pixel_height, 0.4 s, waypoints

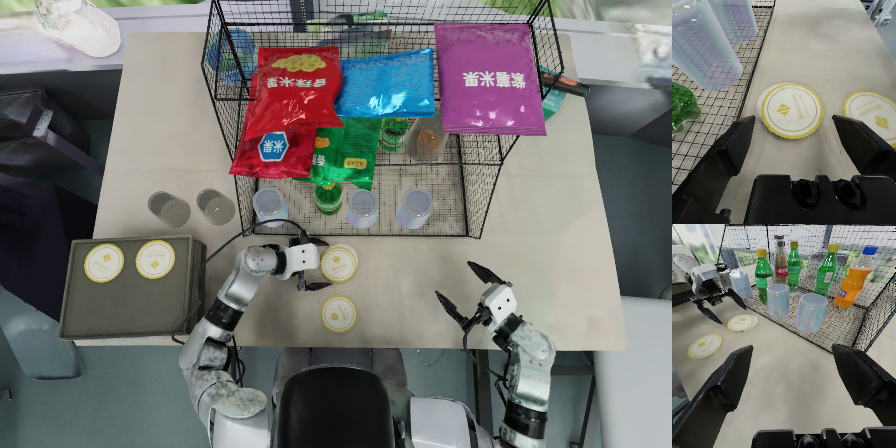R 224 727 84, -61 34 72, 77 1 64, 82. L -29 815 131, 81 58 7, 9 -1 -100, 81. Camera 843, -1 96 26, 100 1 0

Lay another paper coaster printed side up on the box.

R456281116500500500501 L335264013499501499501
